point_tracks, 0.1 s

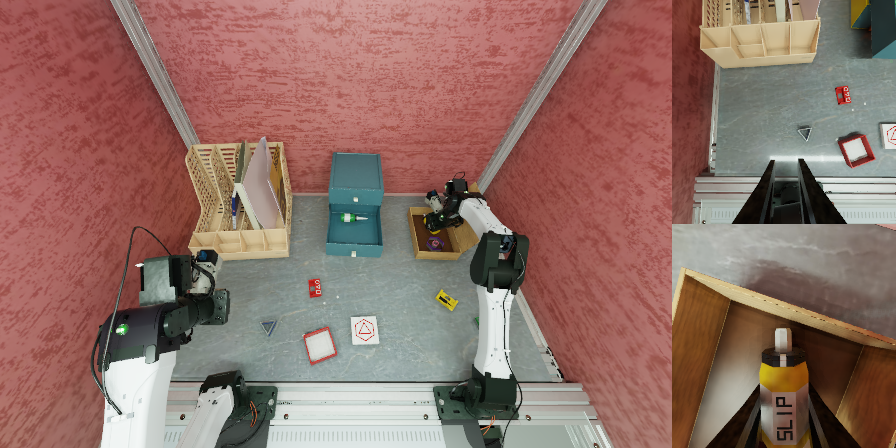R 381 7 995, -11 31 94, 95 -23 19, 38. L -267 177 579, -1 15 99, 100 0 1, 26. Camera 799, 1 -63 -78
0: (448.6, 215.2, 0.882)
1: (425.8, 227.4, 0.990)
2: (438.7, 224.0, 1.001)
10: (190.6, 311.2, 0.460)
11: (229.9, 301.0, 0.579)
12: (210.0, 301.0, 0.579)

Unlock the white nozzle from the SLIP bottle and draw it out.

0: (451.6, 211.4, 0.857)
1: (432.3, 224.2, 0.966)
2: (436.9, 223.1, 0.970)
10: (197.4, 306.8, 0.468)
11: (243.3, 296.4, 0.583)
12: (218.0, 294.6, 0.590)
